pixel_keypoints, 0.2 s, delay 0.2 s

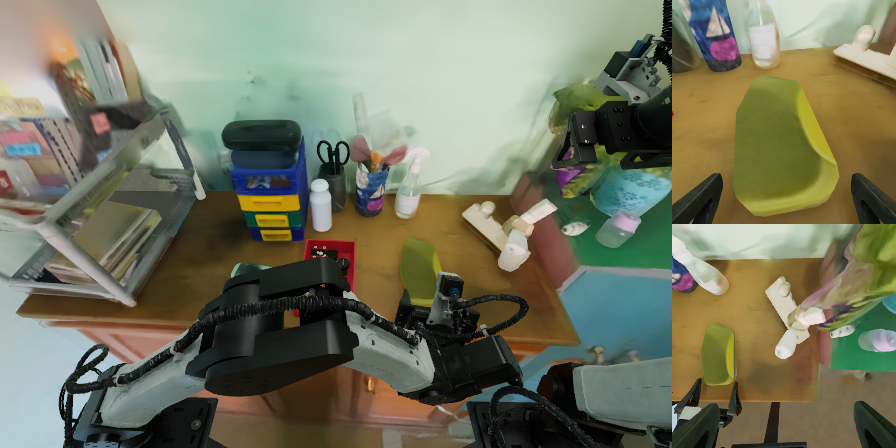R 371 -90 424, 3 27 96, 100 2 -4, 94. L 189 149 591, 14 -48 86, 99 14 -8, 94. Camera 564, -1 -70 -72

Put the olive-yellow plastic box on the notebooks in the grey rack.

L600674537621611529564599535
